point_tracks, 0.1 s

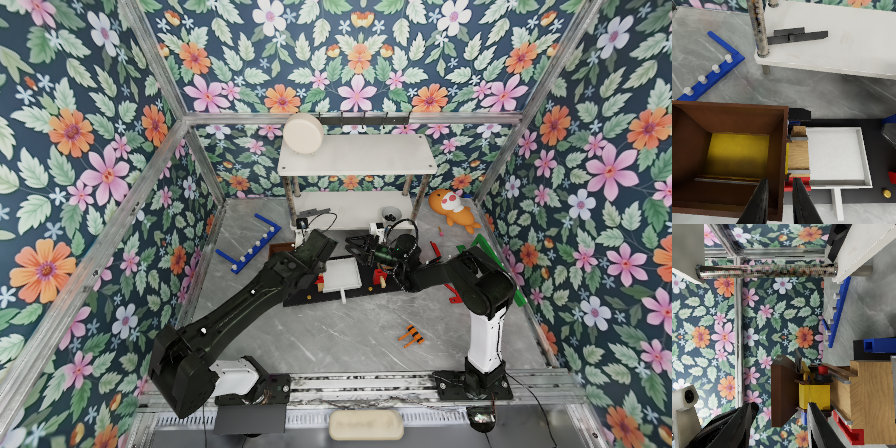R 44 66 891, -94 -28 22, 0 63 78, 39. L -86 91 804, -9 -11 99, 99 -10 8, 19. Camera 908, 0 -63 -78
0: (385.4, 255.4, 0.865)
1: (349.8, 238.8, 0.868)
2: (349.0, 249.3, 0.914)
10: (306.2, 265.7, 0.685)
11: (313.5, 254.4, 0.805)
12: (300.2, 255.9, 0.802)

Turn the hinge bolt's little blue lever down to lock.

0: (385.3, 255.3, 0.865)
1: (349.8, 238.7, 0.868)
2: (349.0, 249.3, 0.914)
10: (305.4, 265.0, 0.694)
11: (314.8, 254.1, 0.814)
12: (301.2, 255.4, 0.813)
